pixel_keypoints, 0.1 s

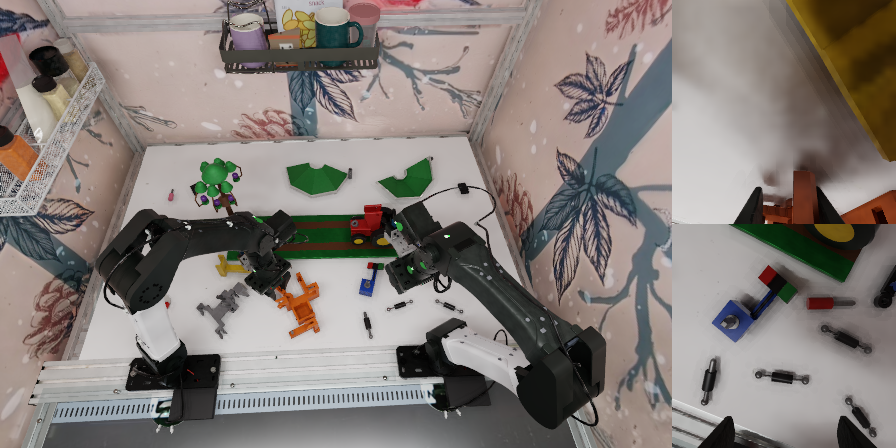R 158 120 836, -13 35 93, 89 -37 27, 63. L -151 176 934, 15 70 70, 65 -60 46, 31. Camera 893, 0 -55 -83

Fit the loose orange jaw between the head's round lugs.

R586558500552590499584566501 L429557496453586499437610498
